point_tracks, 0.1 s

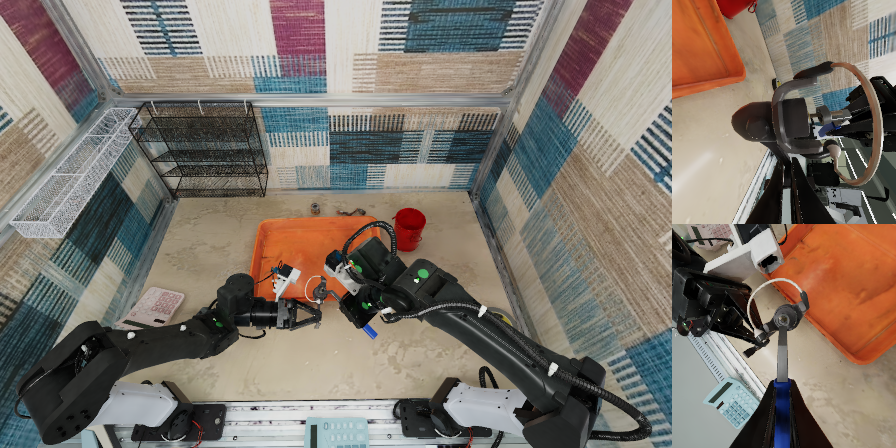R 23 182 695, -45 38 81, 67 -46 59, 15. L -47 214 738, 98 8 18, 20 -33 -92, 10. Camera 869, -1 -63 -78
0: (376.8, 296.3, 0.598)
1: (341.2, 311.8, 0.685)
2: (351.6, 302.1, 0.706)
10: (263.2, 314.4, 0.716)
11: (316.6, 315.3, 0.724)
12: (314.9, 316.0, 0.752)

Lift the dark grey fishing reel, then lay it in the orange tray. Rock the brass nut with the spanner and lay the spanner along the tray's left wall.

0: (381.3, 293.7, 0.586)
1: (346.2, 306.1, 0.678)
2: (352.1, 300.5, 0.689)
10: (261.9, 318.8, 0.728)
11: (313.8, 320.1, 0.751)
12: (311.9, 321.4, 0.768)
